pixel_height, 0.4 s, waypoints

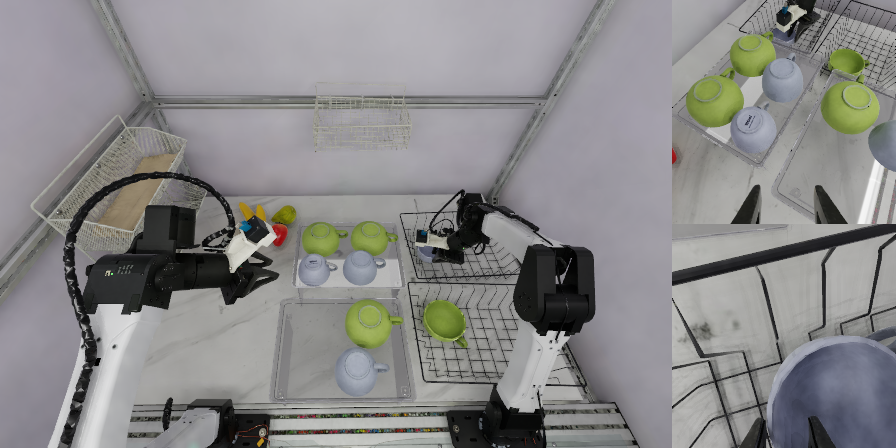R 317 741 494, -30 94 17, 18 -12 98, 27. L -125 475 286, 70 60 38, 48 0 -88, 30. Camera 796, 1 76 64, 100 -1 0

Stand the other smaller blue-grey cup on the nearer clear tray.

R432259049498498503499 L269269321500500499500
